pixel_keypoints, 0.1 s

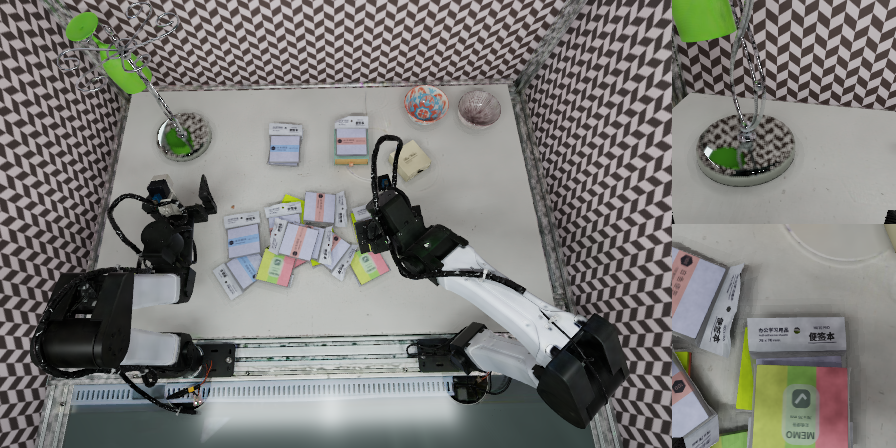R 101 -2 814, -16 -23 96, 96 -27 9, 95. L -347 -91 836, -12 -90 42, 99 -13 1, 95. Camera 891, 0 -34 -94

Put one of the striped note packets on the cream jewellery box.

R563522498522513500571493499
